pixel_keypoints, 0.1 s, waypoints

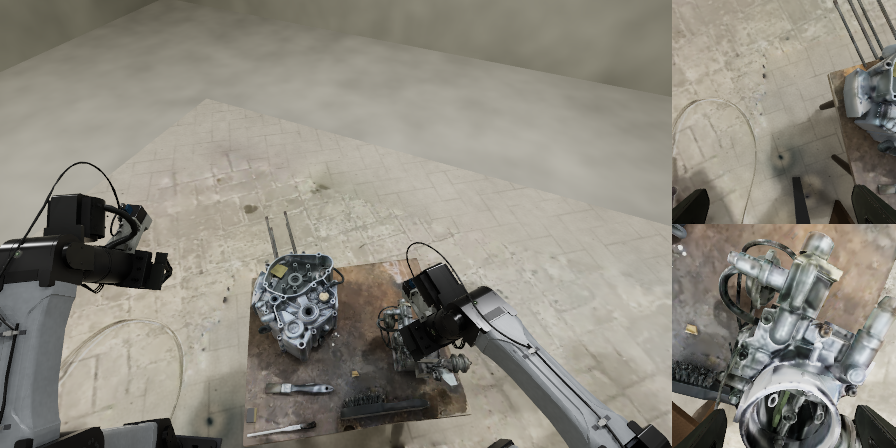R 194 249 742, -10 46 88, 90 -34 28, 84. L -382 91 673, 1 19 98, 99 10 -3, 92. Camera 893, 2 -63 -78

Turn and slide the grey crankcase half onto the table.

R609649501568688494610655498 L302561541360575531313563534
